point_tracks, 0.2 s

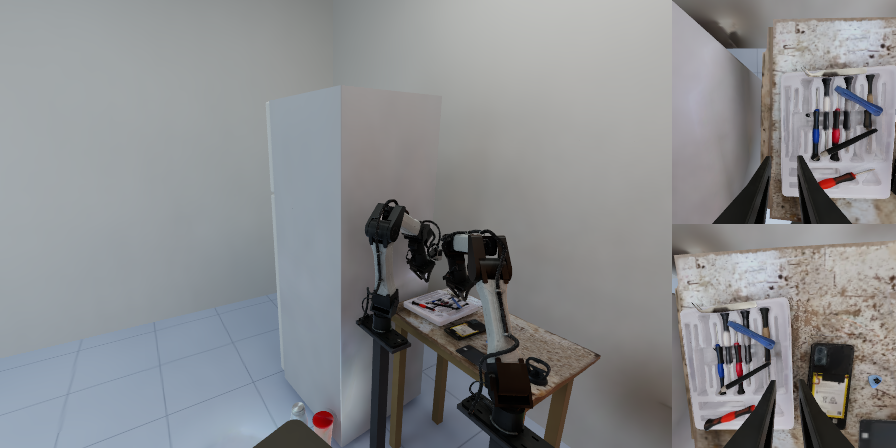R 471 271 1208, 29 85 44, 50 26 -83, 23. L 366 225 1340, 30 84 45, 53 25 -81, 26. Camera 648, 0 -97 -24
0: (457.8, 271.1, 1.155)
1: (457.2, 293.8, 1.225)
2: (466.6, 298.9, 1.190)
10: (418.9, 255.3, 1.286)
11: (428.5, 280.5, 1.321)
12: (420.1, 276.2, 1.359)

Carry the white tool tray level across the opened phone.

0: (457.1, 263.9, 1.138)
1: (455.7, 286.6, 1.212)
2: (465.3, 291.9, 1.177)
10: (419.1, 250.9, 1.279)
11: (429.8, 275.6, 1.316)
12: (421.5, 271.3, 1.354)
